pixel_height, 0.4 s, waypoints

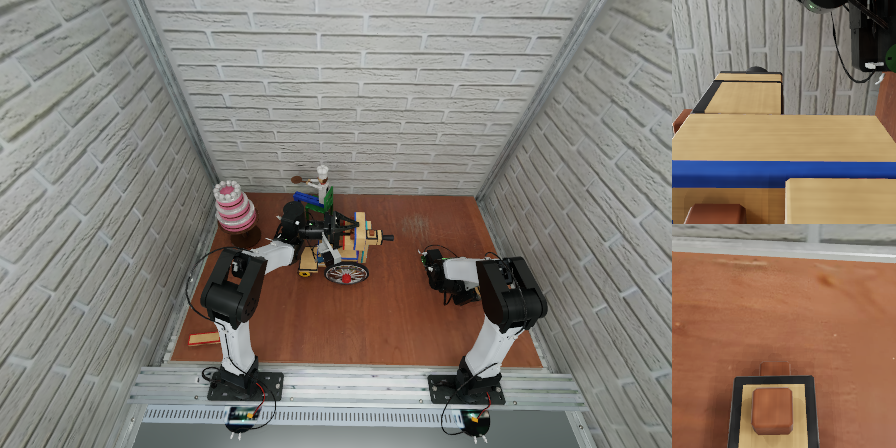R 479 861 393, 85 53 6, 7 0 -100, 49. L 64 654 486, 100 -2 -2, 2 100 0, 63. Camera 889, 1 79 62, 100 -1 0

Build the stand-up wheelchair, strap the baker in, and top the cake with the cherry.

R477291023501499497501 L354231235500500500459
